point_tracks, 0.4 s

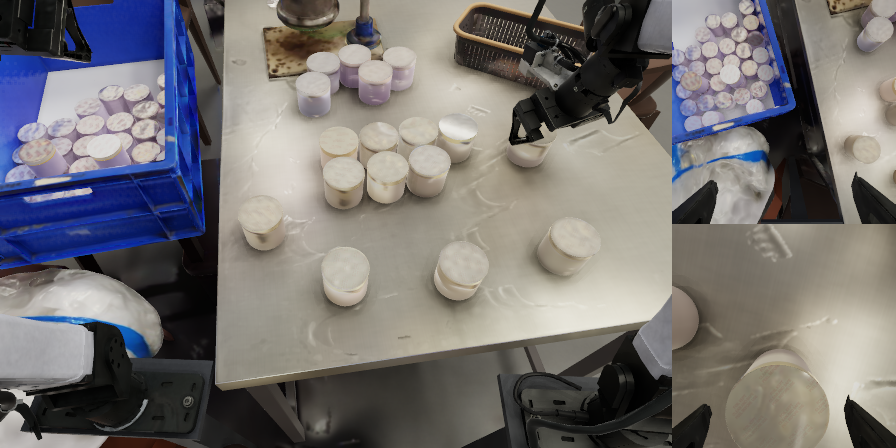R 337 -156 698, -10 27 96, 92 -33 19, 91. L -309 -179 431, 4 6 100, 100 5 -4, 92. Camera 565, -3 -55 -83
0: (587.6, 88.6, 0.583)
1: (510.6, 139.9, 0.687)
2: (566.0, 120.5, 0.708)
10: (-86.3, -25.9, 0.311)
11: (88.3, 51.8, 0.429)
12: (-17.2, 48.6, 0.433)

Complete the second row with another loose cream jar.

0: (577.7, 106.7, 0.609)
1: (508.7, 153.4, 0.713)
2: (554.7, 136.9, 0.733)
10: (-86.5, -26.1, 0.311)
11: (88.3, 51.5, 0.429)
12: (-17.3, 48.4, 0.433)
